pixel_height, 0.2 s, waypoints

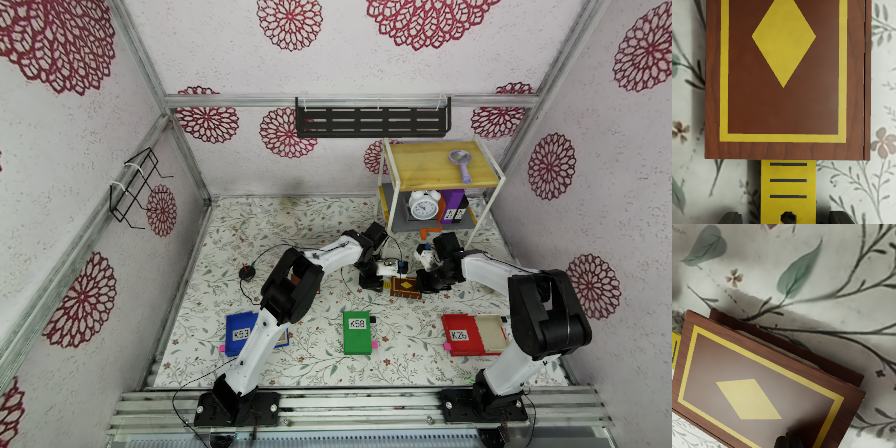R 257 844 443, -36 92 18, 93 32 21, 0. L 139 863 469, 42 90 -5, -12 1 -99, 41. Camera 880, 0 77 64, 100 0 0

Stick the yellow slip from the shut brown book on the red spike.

R421296015491502493500 L379283017500500500473
